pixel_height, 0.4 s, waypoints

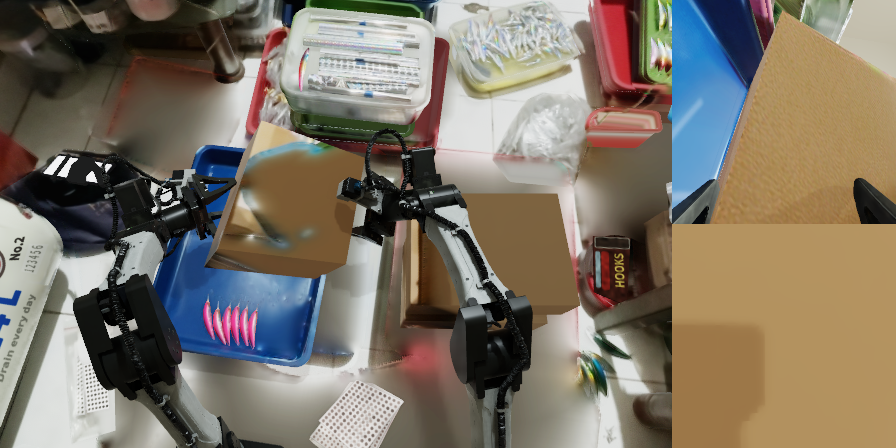R 38 851 397, -73 65 20, 19 -10 98, 90. L -210 818 410, 85 19 49, 8 -97 23, 94. Camera 950, 0 92 40, 100 0 0

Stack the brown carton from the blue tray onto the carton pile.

R356211097500502498501 L233199132500500500500
